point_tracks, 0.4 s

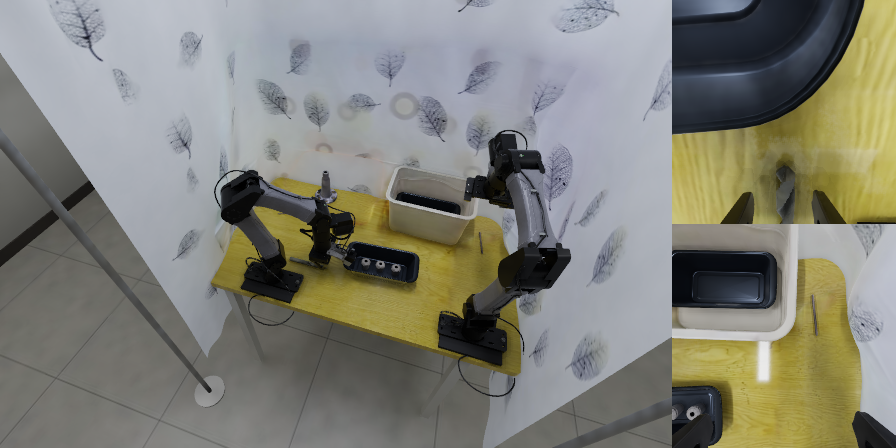R 442 -69 1008, 13 29 95, 96 21 -20, 92. L -43 135 1190, 2 68 73, -31 70 -64, 39. Camera 998, 0 -68 -73
0: (497.8, 184.3, 0.895)
1: (465.4, 197.0, 1.019)
2: (504.8, 204.3, 0.997)
10: (322.0, 240.6, 1.102)
11: (321.0, 269.3, 1.171)
12: (326.6, 256.1, 1.209)

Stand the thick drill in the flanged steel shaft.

0: (497.8, 184.3, 0.894)
1: (465.4, 196.9, 1.019)
2: (504.9, 204.3, 0.997)
10: (322.3, 244.0, 1.114)
11: (320.6, 272.2, 1.183)
12: (326.1, 259.4, 1.221)
